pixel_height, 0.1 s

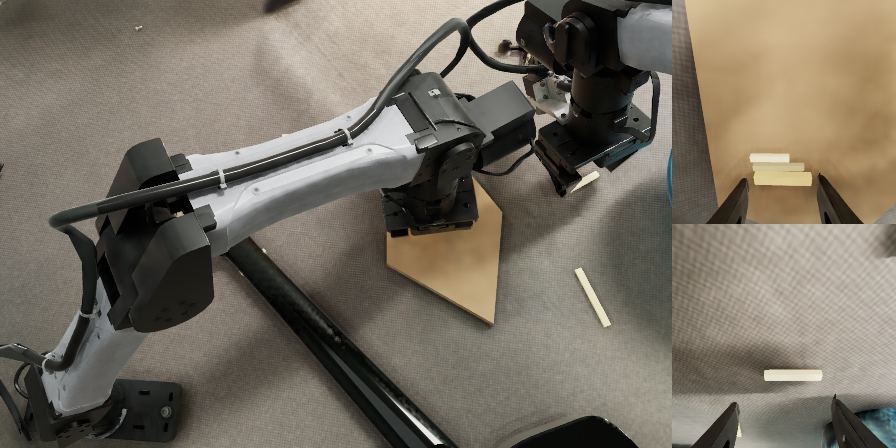R 195 670 282, 10 97 -20, 89 1 45, 62. L 3 676 231, -3 100 -2, 100 3 9, 45. Camera 706, -15 93 33, 99 16 0

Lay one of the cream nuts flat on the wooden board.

R586175036500500500511 L425226030500500500511
